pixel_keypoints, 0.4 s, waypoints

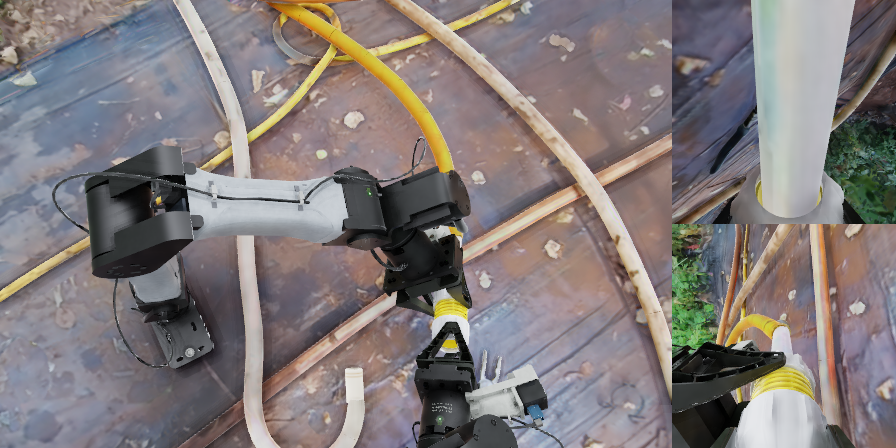R 152 151 842, 21 -72 66, 26 70 67, 47. L 154 108 882, 55 68 49, 82 -32 -47, 47. Camera 1003, 0 -29 -96

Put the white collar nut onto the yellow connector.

R607802500606656510626692491 L570526501621607517608613492
